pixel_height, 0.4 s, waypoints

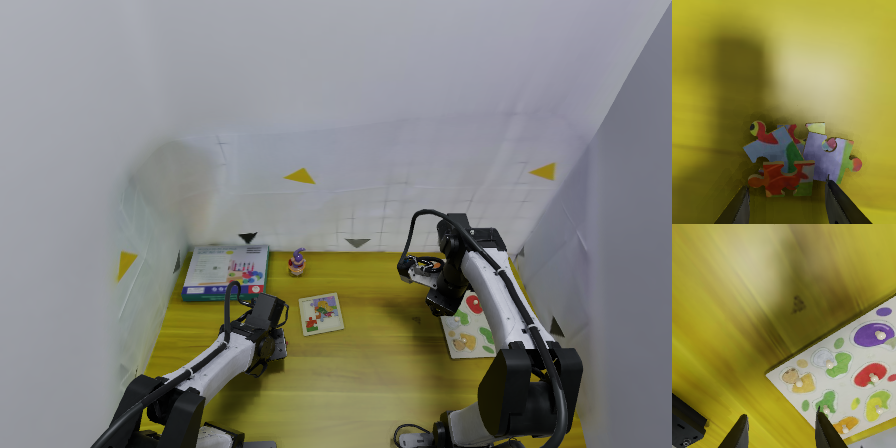R 247 739 355, 0 100 2, 53 -2 85, 37. L -153 881 301, 0 96 28, 98 -6 21, 43. Camera 903, 1 78 62, 100 -2 0

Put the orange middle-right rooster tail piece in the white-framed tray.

R440305165500500500501 L267347028503499501501
